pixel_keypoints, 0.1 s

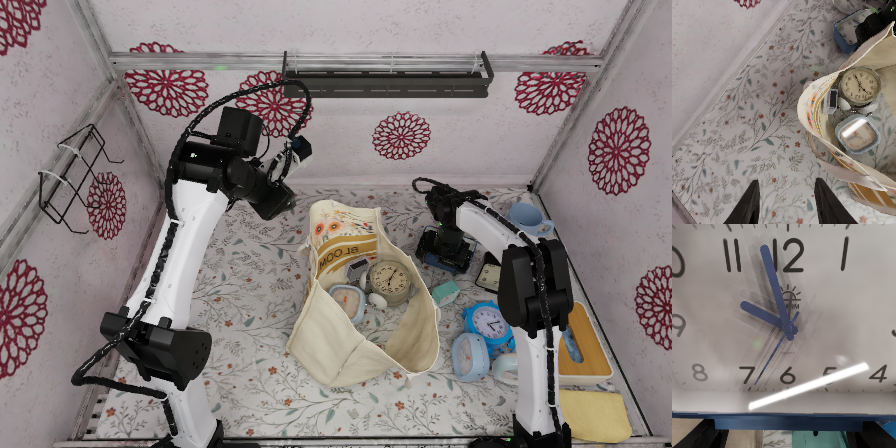R 266 106 1012, 4 59 81, 89 34 -29, 81. L -102 -51 766, 35 13 93, 64 69 -34, 41. Camera 891, 0 -64 -77

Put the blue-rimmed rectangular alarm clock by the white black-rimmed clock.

R610523503585552501617570507 L414440500458479499438444501
